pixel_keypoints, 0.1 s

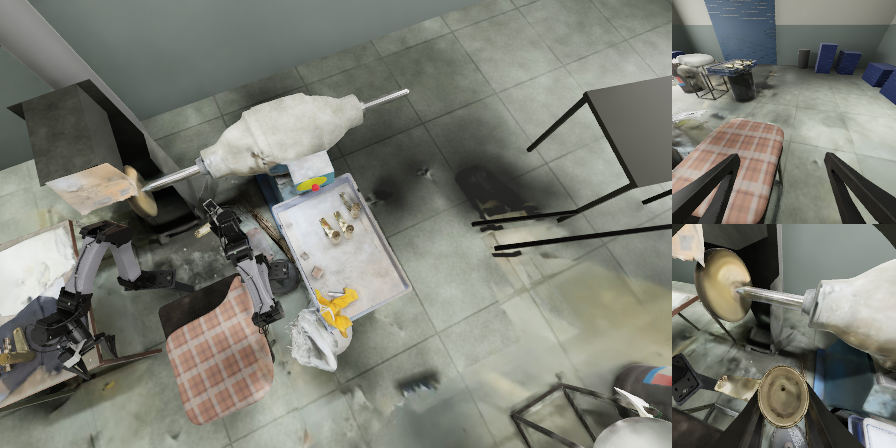R -448 -37 1225, -61 -47 63, 73 -64 23, 38. L -765 460 1050, 59 80 -1, -79 58 -21, 92. Camera 1336, 1 -30 -95

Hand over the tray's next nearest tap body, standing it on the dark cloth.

R391505471373482466377476459 L248663502257724503289682505
